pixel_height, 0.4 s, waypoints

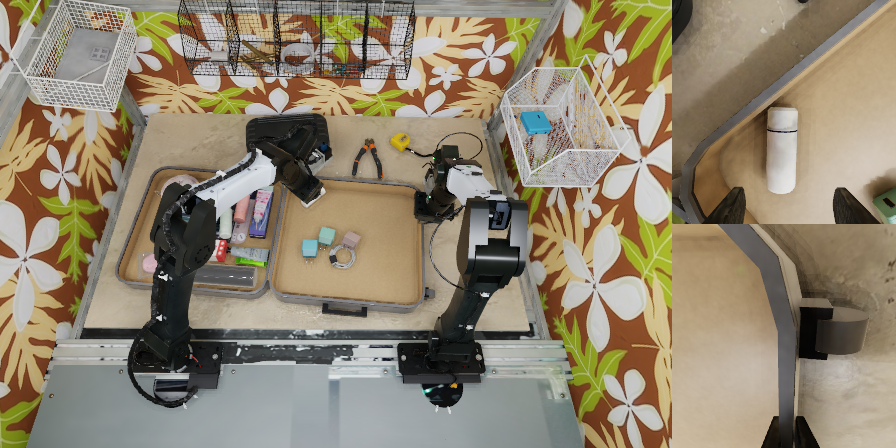R 252 906 504, -15 99 7, 98 15 -8, 9. L -55 869 577, 29 91 30, 72 0 -70, 54. Camera 958, 2 88 47, 100 -2 0

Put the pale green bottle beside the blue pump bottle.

R422220052500500500496 L314193042500501500501
